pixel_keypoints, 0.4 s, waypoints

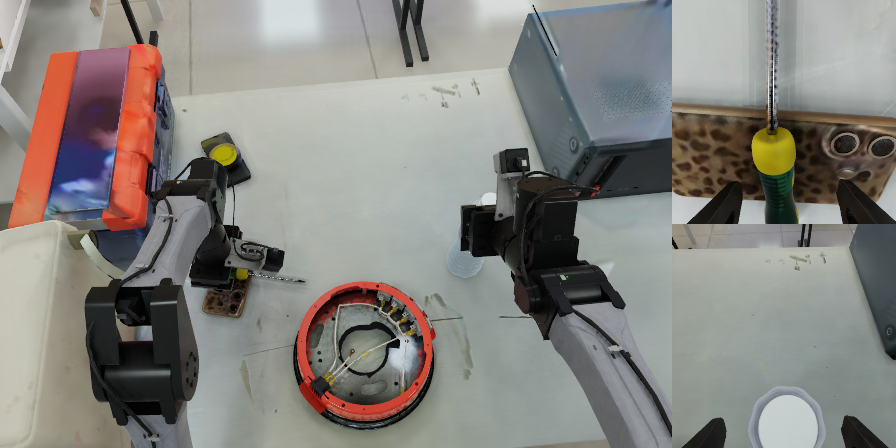R 230 -22 768, -5 -40 92, 100 -7 2, 74. L -199 89 921, 2 50 87, -9 87 -49, 60. Camera 877, -2 -49 -87

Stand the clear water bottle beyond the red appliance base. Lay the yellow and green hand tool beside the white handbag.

R681525512634475511670472510 L375531510389596517392566496
